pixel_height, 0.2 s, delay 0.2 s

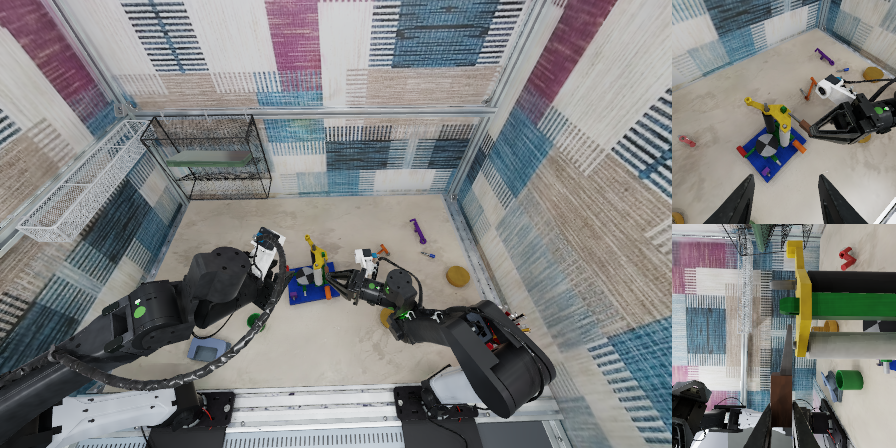R -21 617 312, -94 0 35, 0 100 0, 13. L -121 487 264, 47 57 67, 82 -1 -57, 46. Camera 794, -1 78 62, 100 1 0

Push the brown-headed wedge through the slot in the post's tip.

R330276175500499500487 L282270308500500500501
